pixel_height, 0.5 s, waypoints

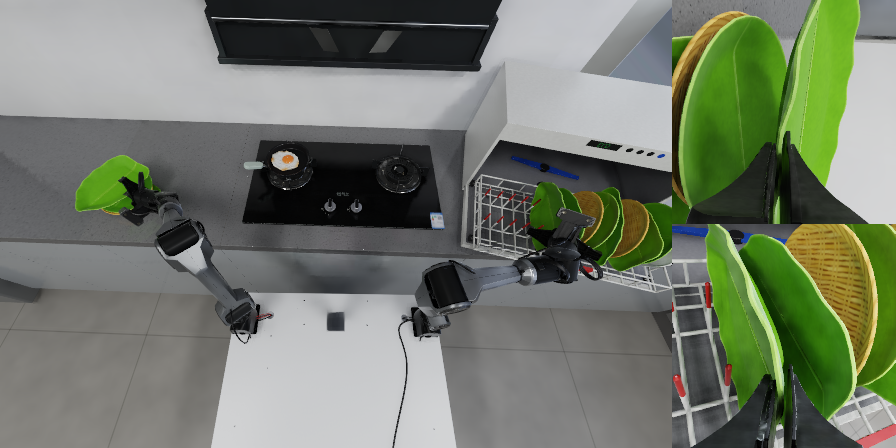R 619 671 344, 61 51 61, 78 -23 -59, 5. L -678 769 538, -86 31 40, -26 -95 17, 4. Camera 865, 1 88 48, 100 -1 0

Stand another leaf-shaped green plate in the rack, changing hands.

R560234189500498503495 L126190126502501501496
